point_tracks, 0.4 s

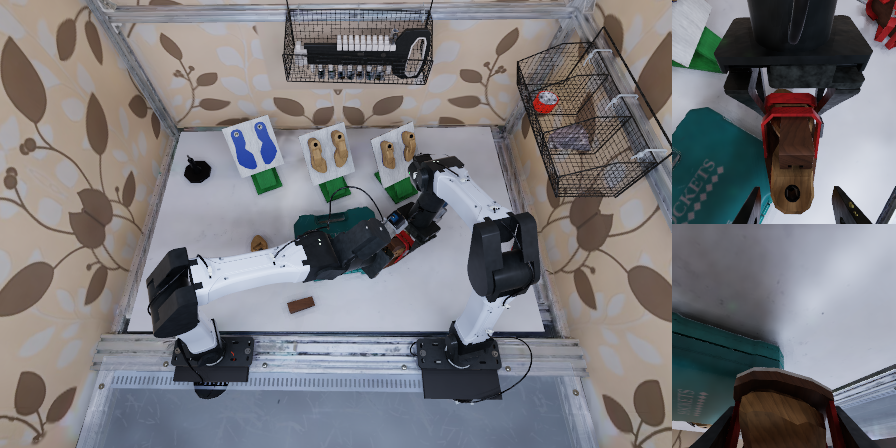R 179 44 917, -27 64 72, 61 69 -39, 61. L 110 57 825, 55 -4 84, 62 69 -37, 46. Camera 947, -2 -47 -88
0: (424.8, 210.0, 0.830)
1: (393.9, 230.0, 0.932)
2: (415.1, 251.8, 0.901)
10: (357.3, 254.3, 0.724)
11: (392.0, 258.4, 0.812)
12: (373.4, 238.5, 0.837)

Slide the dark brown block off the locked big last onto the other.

0: (424.9, 210.1, 0.830)
1: (399.0, 235.3, 0.924)
2: (409.6, 246.2, 0.909)
10: (360.0, 251.8, 0.724)
11: (395.5, 256.1, 0.810)
12: (377.2, 236.2, 0.834)
